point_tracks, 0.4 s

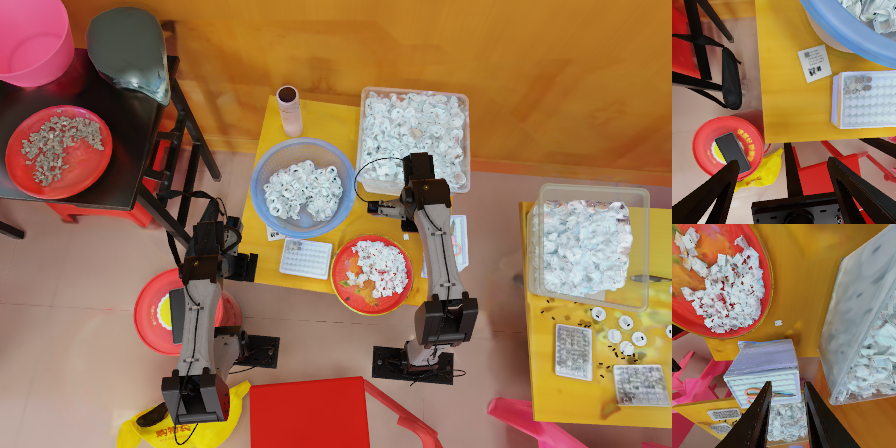R 195 -16 1117, 11 17 98, 10 -98 16, 34. L -254 97 1149, 7 2 100, 99 15 -7, 91. Camera 1238, 1 -30 -96
0: (418.6, 207.4, 1.000)
1: (414.3, 228.3, 1.113)
2: (415.8, 206.6, 1.122)
10: (220.4, 265.7, 1.030)
11: (257.0, 265.6, 1.146)
12: (214.5, 258.8, 1.153)

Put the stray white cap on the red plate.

0: (411.1, 217.2, 1.086)
1: (408.7, 239.3, 1.195)
2: (408.4, 219.4, 1.208)
10: (174.8, 295.5, 1.051)
11: (214.2, 287.7, 1.170)
12: (171.2, 289.1, 1.173)
